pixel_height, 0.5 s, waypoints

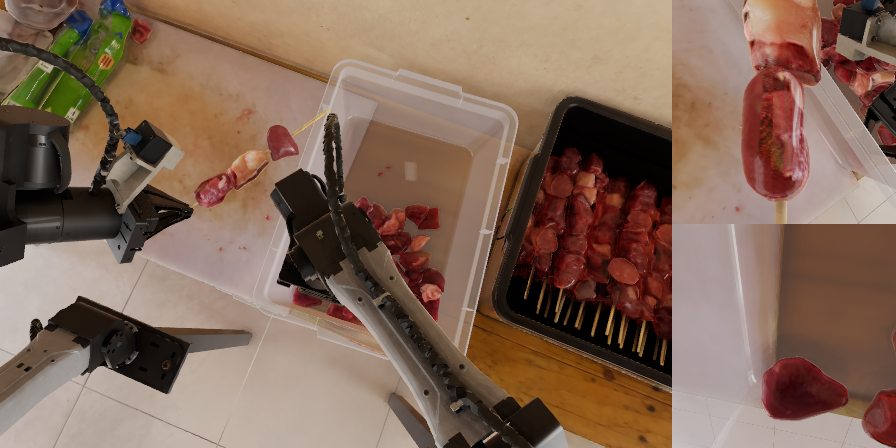R -39 664 74, -23 97 -11, 94 19 -30, 56. L -193 523 148, 63 74 23, 60 -27 -76, 3. Camera 742, 0 97 24, 100 0 0

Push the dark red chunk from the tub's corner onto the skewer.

R309294029490498499499 L182212218500500500497
